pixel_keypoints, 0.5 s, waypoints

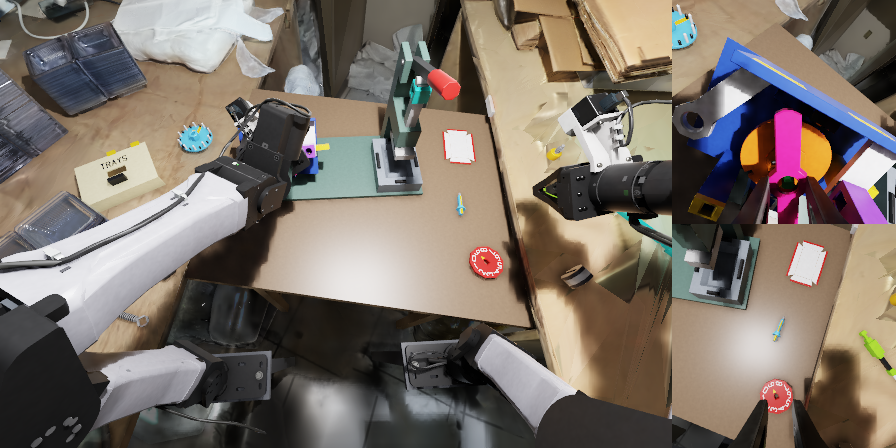R 325 -54 438, -13 -11 98, 97 -21 11, 19. L -111 -140 564, -11 -44 89, 85 -51 -15, 26. Camera 599, 1 -41 -91

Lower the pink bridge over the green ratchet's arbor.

R801446500697451500722443501 L439423510447393509439401502
